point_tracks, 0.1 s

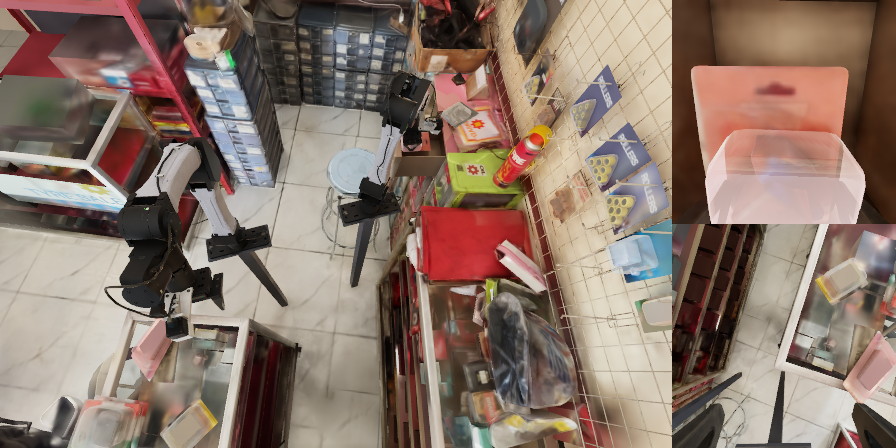R -294 186 705, 12 77 62, -97 24 -11, 92. L 293 -328 1288, 18 38 91, 2 92 -39, 73. Camera 1313, 0 -41 -91
0: (175.4, 272.6, 0.630)
1: (225.3, 303.7, 0.711)
2: (172.7, 317.4, 0.699)
10: (411.4, 120.2, 1.179)
11: (411.8, 150.5, 1.270)
12: (409.3, 131.1, 1.306)

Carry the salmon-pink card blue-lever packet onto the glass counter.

0: (175.4, 272.6, 0.630)
1: (225.3, 303.7, 0.710)
2: (172.7, 317.4, 0.699)
10: (412.3, 106.9, 1.116)
11: (414.8, 139.4, 1.204)
12: (412.7, 120.7, 1.240)
